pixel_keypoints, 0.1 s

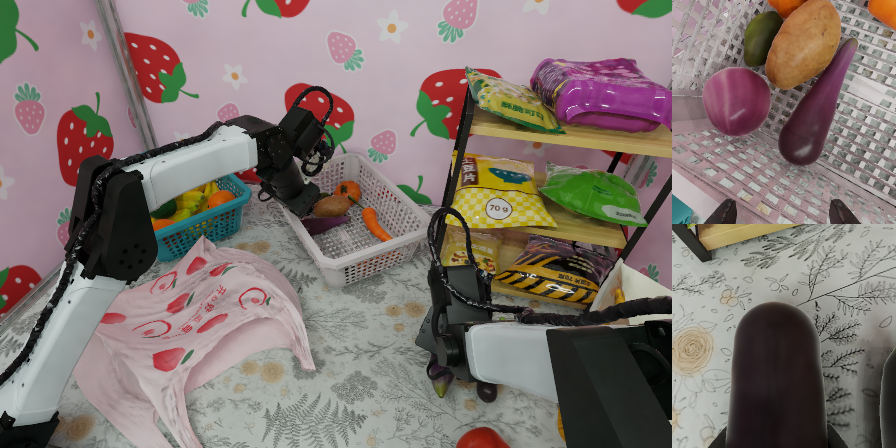R 193 190 685, 20 20 96, 88 40 -26, 44. L -79 -41 845, 10 34 93, 78 56 -29, 50. Camera 615, 0 -78 -63

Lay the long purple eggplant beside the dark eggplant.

R617686514596662510625685516 L456431485480484487460454488
